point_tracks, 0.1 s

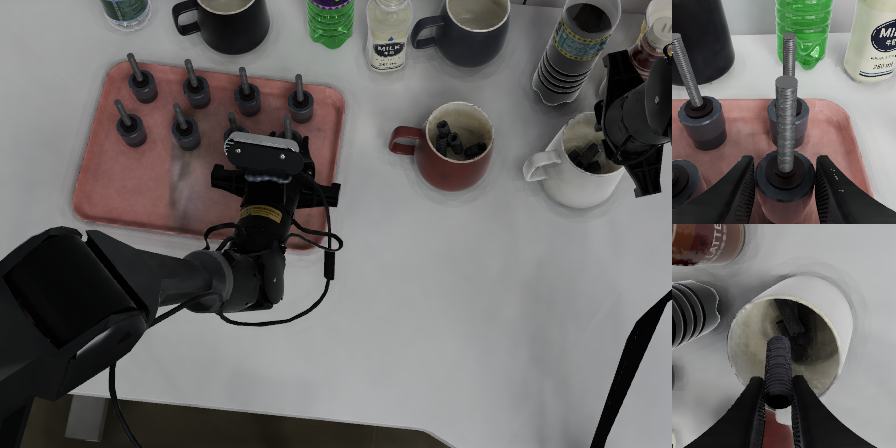R 294 -95 897, 1 5 100, 21 98 -5, 13. L -57 -93 988, 16 -70 70, 99 16 -6, 32. Camera 950, 0 -34 -94
0: (650.9, 114.8, 0.777)
1: (606.7, 120.5, 0.898)
2: (613.7, 150.1, 0.896)
10: (266.5, 215.1, 0.904)
11: (309.7, 148.7, 0.987)
12: (266.7, 141.9, 0.990)

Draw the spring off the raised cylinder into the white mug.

0: (651.1, 115.0, 0.777)
1: (608.3, 126.1, 0.898)
2: (612.6, 144.2, 0.896)
10: (266.6, 215.5, 0.904)
11: (305.5, 148.2, 0.987)
12: (271.0, 142.8, 0.990)
